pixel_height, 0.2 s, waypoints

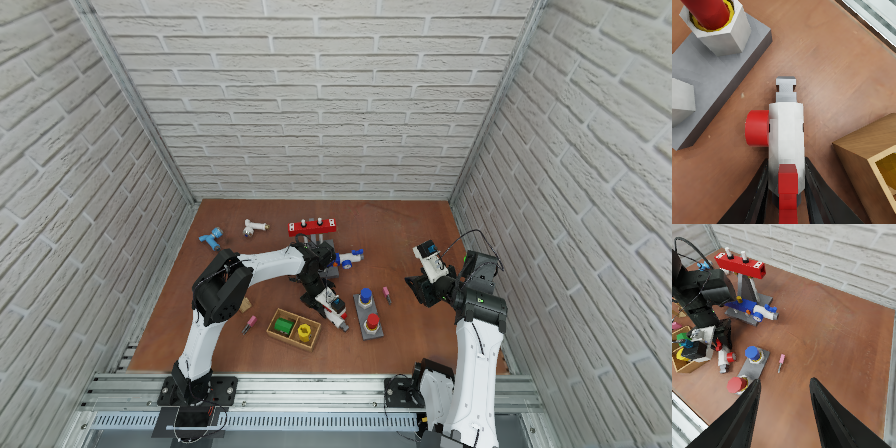R 213 654 368, -38 64 67, 87 -1 50, 49. L -30 871 365, 36 86 -36, -70 0 -71, 30. Camera 889, 0 77 64, 100 0 0

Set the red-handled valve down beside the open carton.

R417276235499500501501 L328311016501500501470
